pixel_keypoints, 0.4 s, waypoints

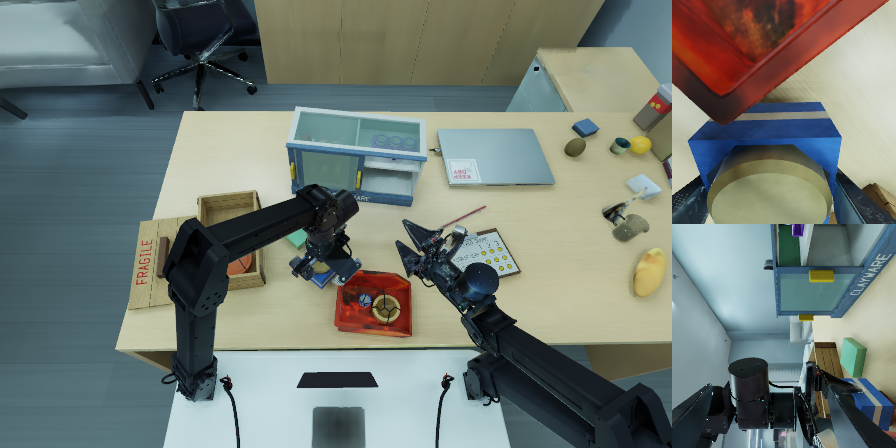R 144 24 774, -62 -67 41, -2 53 85, 84. L -39 94 881, -3 52 85, -66 63 -41, 75. Camera 866, 2 -52 -85

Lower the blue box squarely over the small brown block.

R608578500571497497563535503 L484528528473580527495546522
